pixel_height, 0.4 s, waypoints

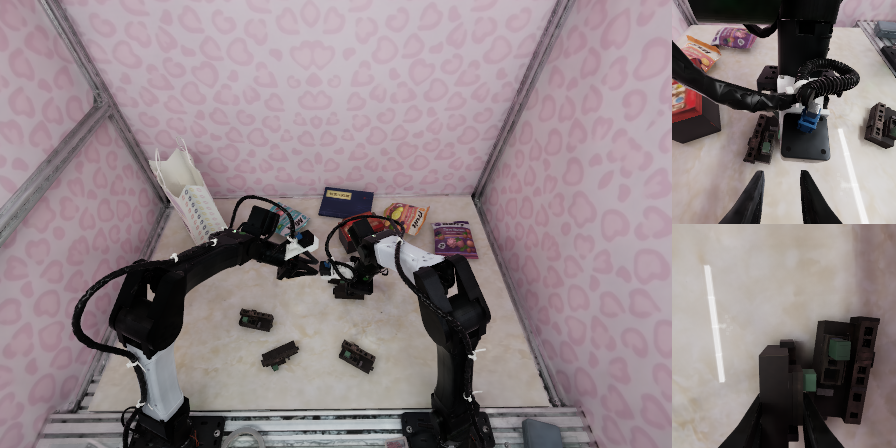R 31 840 468, -34 94 3, 5 -2 100, 30. L -69 752 484, 84 54 0, 1 -2 -100, 31. Camera 880, -1 76 65, 100 1 0

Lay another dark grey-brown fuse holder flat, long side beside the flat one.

R346267118541502495470 L313267128500500500501
